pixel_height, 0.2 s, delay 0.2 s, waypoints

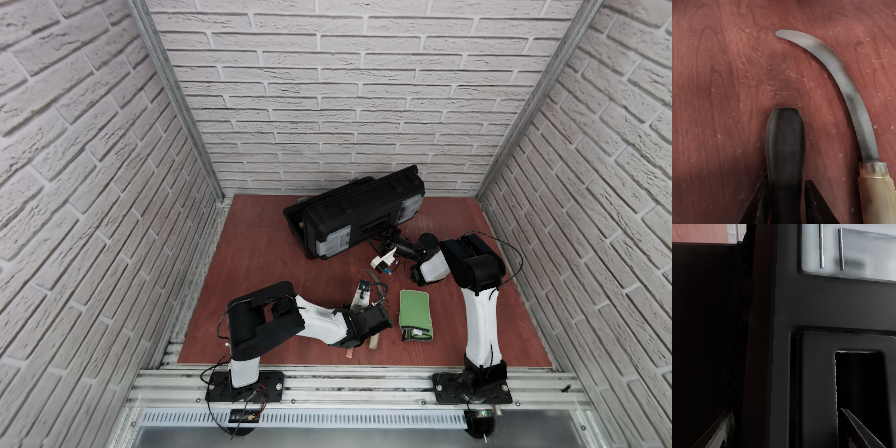R 129 733 561, -91 -12 39, 6 -99 -16, 70. L 90 852 349, 17 71 68, 97 0 -25, 26. Camera 878, 1 77 64, 100 -2 0

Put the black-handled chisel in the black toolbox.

R371234146500501500468 L345305049498500499474
